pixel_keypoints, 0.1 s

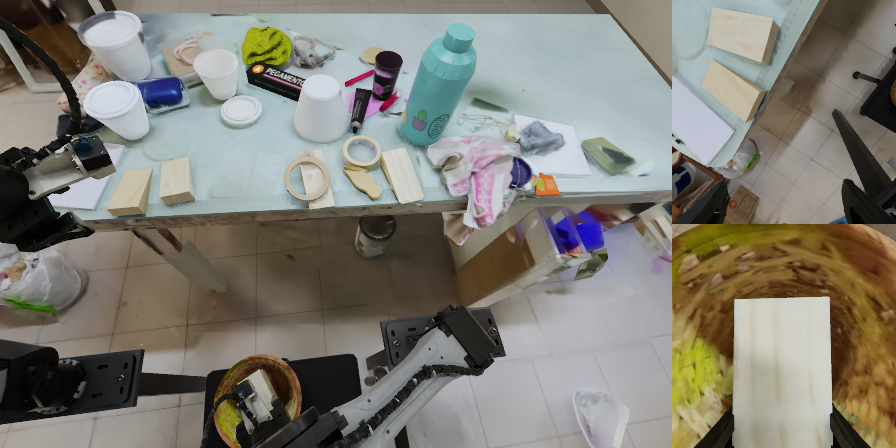R -166 420 707, -30 1 95, 85 -46 27, 57. L -380 -21 447, 0 17 99, 57 81 -13, 76. Camera 580, 6 -45 -89

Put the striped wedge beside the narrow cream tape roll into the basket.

R432827503414786505440762500 L140440481250517490216433485
